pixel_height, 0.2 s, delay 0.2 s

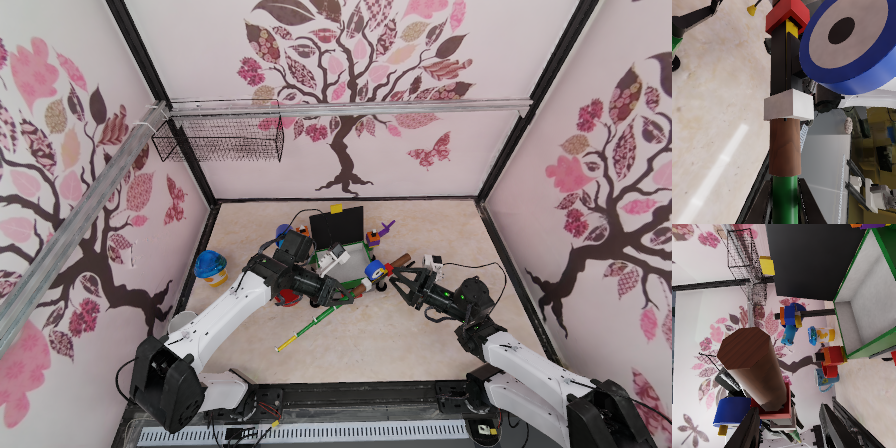R 153 662 374, -85 0 53, -3 100 -5, 46. L 20 659 312, 85 51 -12, 35 -73 -59, 15. Camera 888, -1 77 64, 100 1 0

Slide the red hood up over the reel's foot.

R397277224499500500501 L346298229499501501485
